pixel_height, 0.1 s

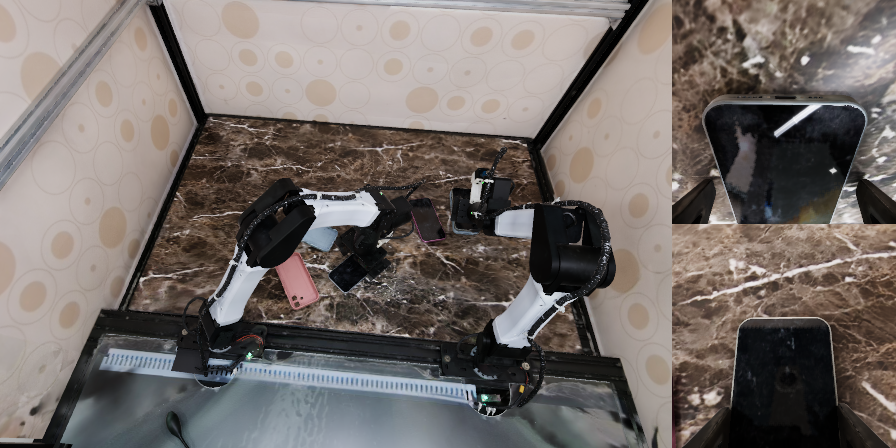R 388 827 583, 5 73 69, 100 2 -9, 71. L 73 842 409, -8 99 -7, 68 1 -73, 94. Camera 858, 1 84 53, 100 -2 0

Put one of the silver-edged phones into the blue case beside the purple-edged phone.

R467207031500500500485 L359264016500500500497
